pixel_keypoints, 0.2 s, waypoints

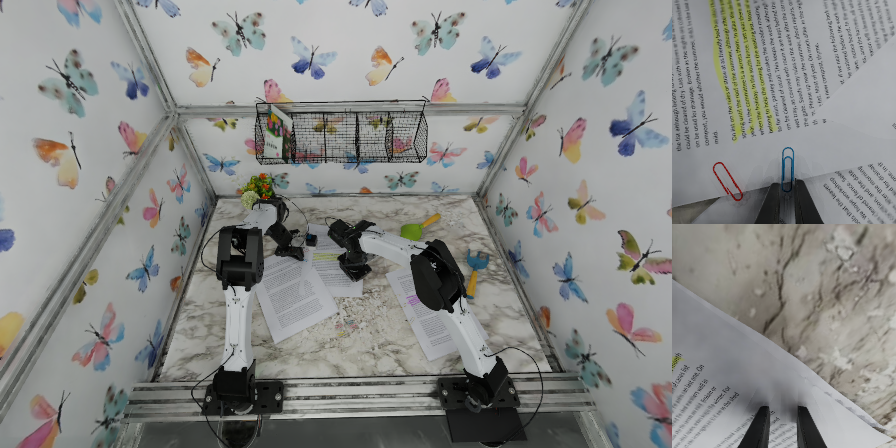R 56 180 964, -3 62 78, 60 64 -48, 20. L -128 116 1006, 47 65 60, -24 74 -63, 11. Camera 873, 0 -63 -77

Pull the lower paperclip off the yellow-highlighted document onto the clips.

R519556511515579506520588510 L445517500464552503466545496
